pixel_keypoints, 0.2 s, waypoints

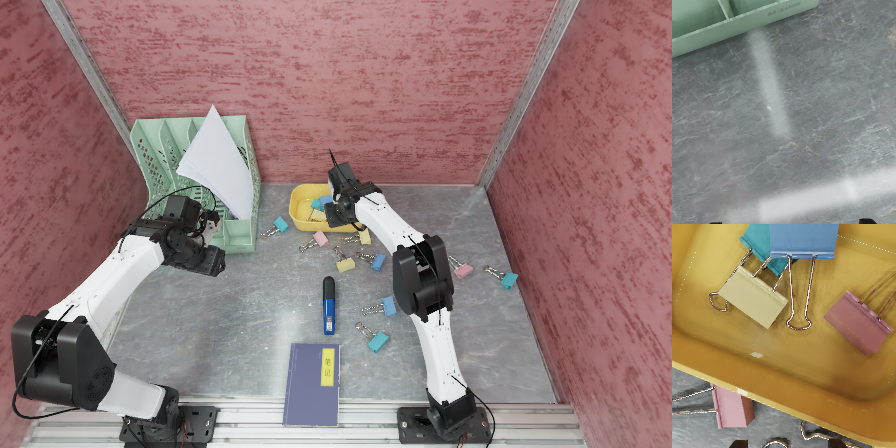R 6 -19 1001, -20 17 96, 95 -22 24, 37. L -315 101 858, 8 34 94, 97 18 -15, 60. Camera 886, 0 -61 -79

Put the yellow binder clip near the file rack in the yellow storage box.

R515489469498510472513504470 L352542500389565501362556499
